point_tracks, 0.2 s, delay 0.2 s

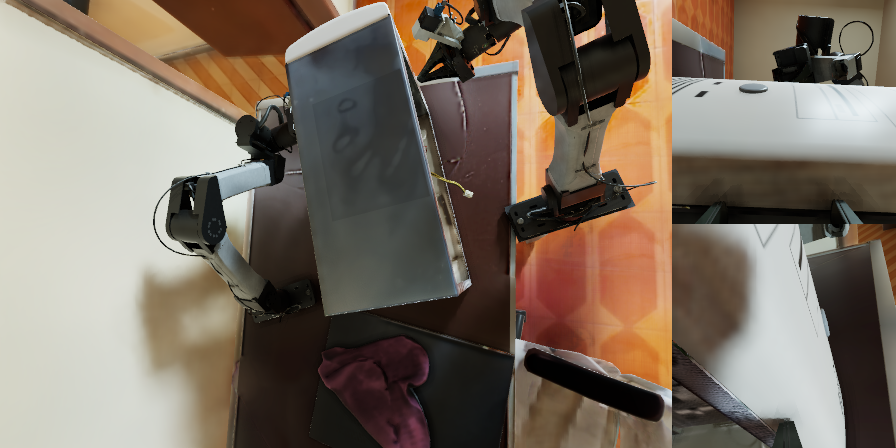R 182 -306 728, -71 36 61, -4 -88 47, 0. L -11 -248 803, 89 -28 -35, -41 -16 -90, 55. Camera 842, -40 -12 -91
0: (478.6, 37.9, 0.655)
1: (424.2, 80.4, 0.723)
2: (422.7, 73.8, 0.732)
10: (287.0, 135.3, 0.845)
11: (323.9, 108.4, 0.769)
12: (337.6, 122.8, 0.837)

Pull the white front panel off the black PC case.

0: (476.1, 37.3, 0.652)
1: (421.1, 80.0, 0.716)
2: (419.3, 73.5, 0.726)
10: (283.8, 133.3, 0.849)
11: (319.8, 106.1, 0.772)
12: (333.9, 119.7, 0.841)
